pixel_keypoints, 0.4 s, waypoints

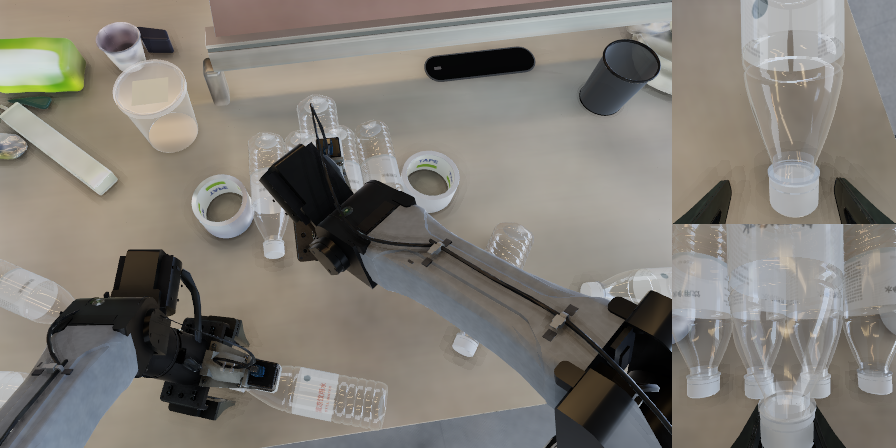R -5 5 662, -6 -4 100, 99 -11 6, 30. L -139 202 642, 40 42 81, -18 91 -38, 74. Camera 700, 0 -40 -91

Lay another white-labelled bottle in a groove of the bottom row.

R500518526485517523509512521 L341700512389785503409676511
